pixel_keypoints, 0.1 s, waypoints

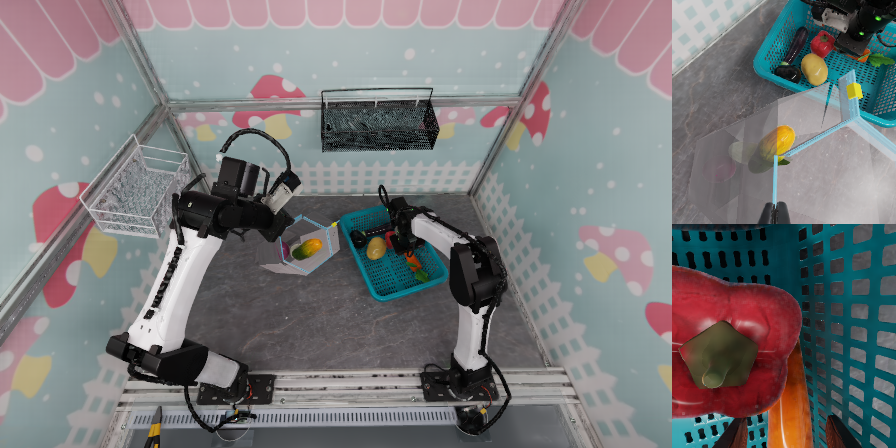R 252 85 983, 22 39 89, 93 -35 -8, 45. L -114 -8 675, 48 8 87, 68 60 -43, 1. Camera 876, 0 -63 -77

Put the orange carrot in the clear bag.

R568525527562546523575538526 L417487500455497502452492497
